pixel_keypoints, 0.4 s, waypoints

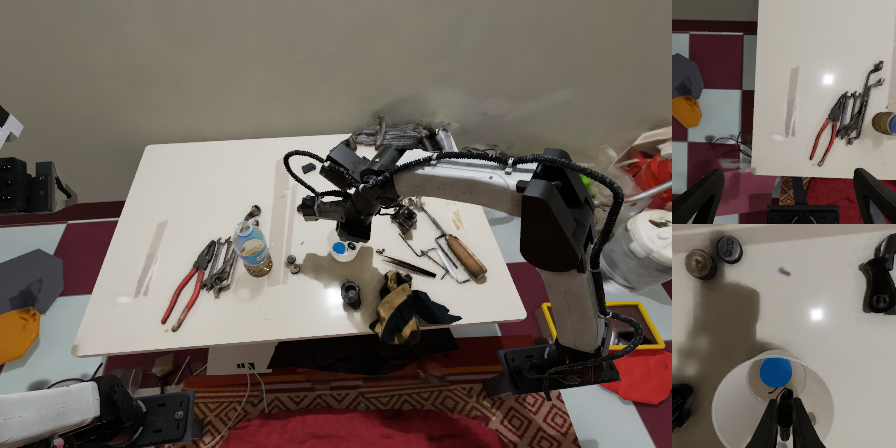R 19 26 744, -27 49 83, 13 -84 53, 11. L -442 -34 486, -5 12 99, 99 -10 6, 94. Camera 691, 0 -56 -83

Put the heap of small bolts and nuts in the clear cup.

R525484513507538504508514513 L124434500
